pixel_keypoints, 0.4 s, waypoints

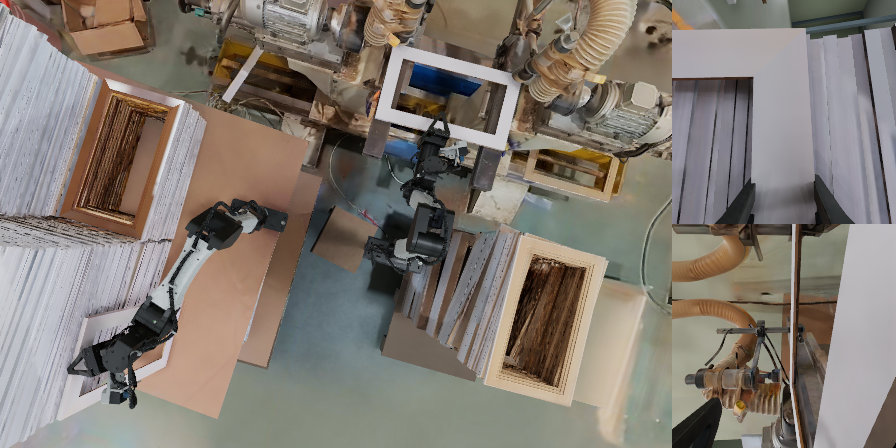R 314 -319 1184, 26 -96 7, -2 7 100, 93. L -613 342 915, -92 39 8, -12 -8 -99, 37. Camera 1349, 3 -2 -100

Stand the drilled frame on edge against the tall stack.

R590404509604339511593361517 L290687510245714534251711493
